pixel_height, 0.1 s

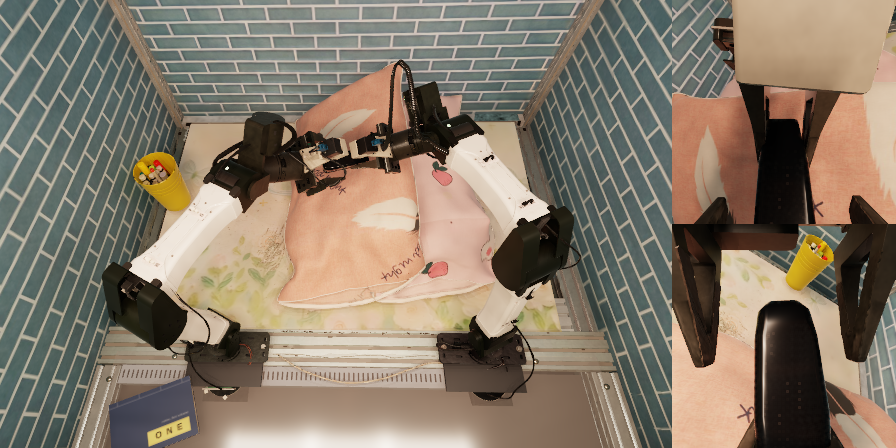R 26 639 525, -87 48 9, -18 -48 86, 33. L -16 620 500, 79 44 42, 23 43 -87, 72. Camera 931, -2 87 49, 100 2 0

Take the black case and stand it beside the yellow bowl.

R355159292500500500467 L335162308502498499499
